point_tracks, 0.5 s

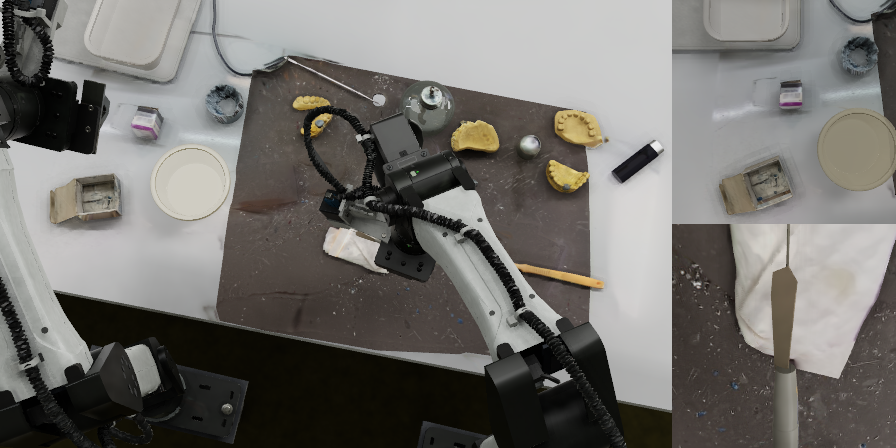R 92 33 1045, 2 28 96, 36 -90 25, 7. L -283 -128 847, 11 -23 97, 97 23 -6, 94. Camera 1101, 0 -24 -97
0: (417.4, 223.8, 0.929)
1: (406.3, 260.3, 1.041)
2: (413.6, 240.4, 1.048)
10: (-3.3, 109.6, 0.731)
11: (110.2, 110.0, 0.844)
12: (2.9, 85.0, 0.850)

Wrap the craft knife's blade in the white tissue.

0: (425.2, 241.5, 0.969)
1: (413.8, 271.2, 1.082)
2: (419.2, 255.3, 1.087)
10: (-3.3, 109.5, 0.731)
11: (110.3, 110.2, 0.843)
12: (3.1, 85.1, 0.850)
